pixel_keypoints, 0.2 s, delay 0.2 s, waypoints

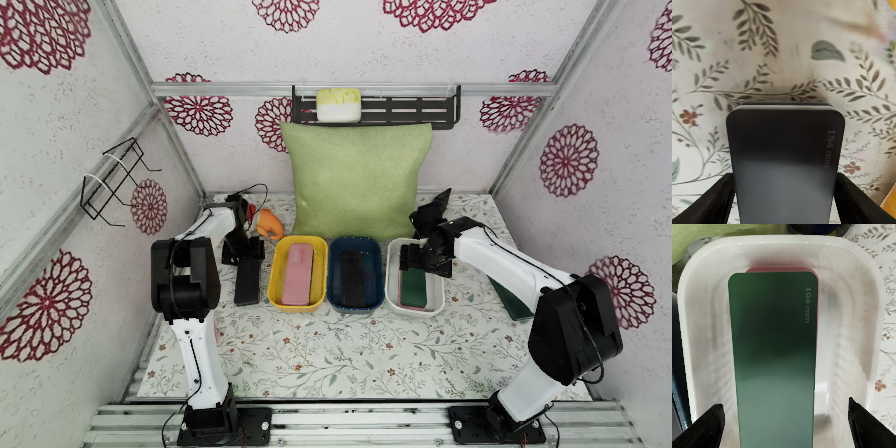R 237 122 796, 1 42 91, 99 14 -7, 85. L -278 119 895, -1 60 80, 99 -11 9, 70. Camera 793, 0 -64 -77

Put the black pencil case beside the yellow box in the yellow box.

R659543471617563473659566475 L404525505430552508397558504
